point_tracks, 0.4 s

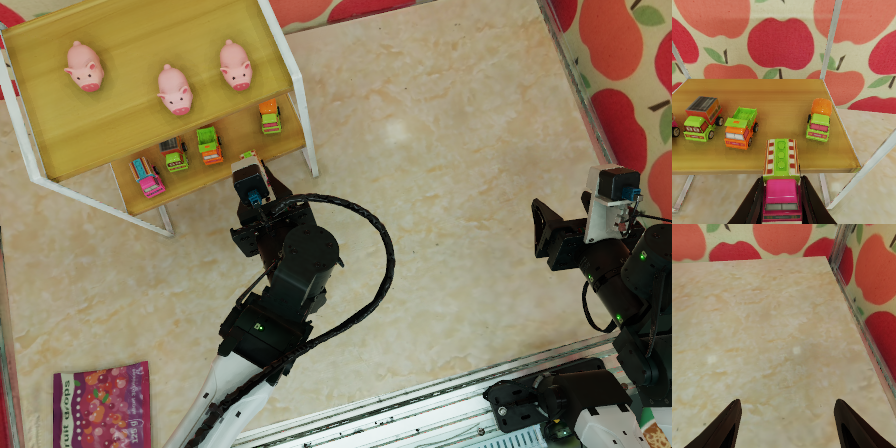R 318 -27 602, -10 -69 71, 99 -13 1, 70. L -104 -58 582, -35 -81 46, 93 -37 6, 27. Camera 769, 0 -19 -98
0: (611.0, 271.2, 0.517)
1: (531.8, 209.2, 0.602)
2: (595.0, 201.0, 0.603)
10: (285.6, 256.7, 0.526)
11: (275.4, 175.1, 0.583)
12: (243.0, 187.6, 0.580)

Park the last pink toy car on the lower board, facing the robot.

0: (611.1, 271.1, 0.517)
1: (532.0, 209.1, 0.602)
2: (595.0, 200.9, 0.603)
10: (270.1, 220.1, 0.548)
11: (260.5, 145.3, 0.605)
12: (232.0, 156.0, 0.602)
